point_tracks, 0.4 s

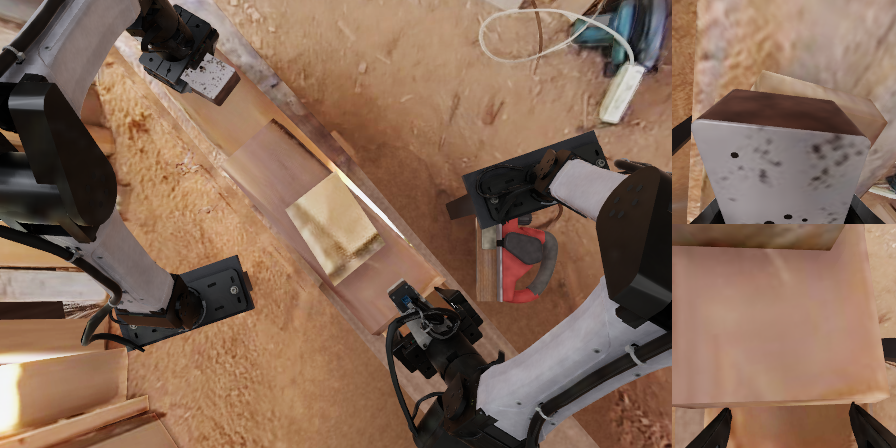R 128 137 667, -23 -35 91, 77 -64 -5, 83. L -228 -251 700, 3 7 100, 51 -86 4, 62. Camera 717, -4 -5 -100
0: (455.6, 360.9, 0.558)
1: (392.7, 332.6, 0.669)
2: (444.1, 290.9, 0.664)
10: (165.0, 32.4, 0.580)
11: (209.7, 49.3, 0.702)
12: (183.4, 91.3, 0.698)

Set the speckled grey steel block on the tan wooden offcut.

0: (453.1, 365.2, 0.548)
1: (390.1, 339.6, 0.660)
2: (441.5, 297.2, 0.659)
10: (155.4, 30.4, 0.546)
11: (197.7, 50.0, 0.665)
12: (185.1, 72.9, 0.667)
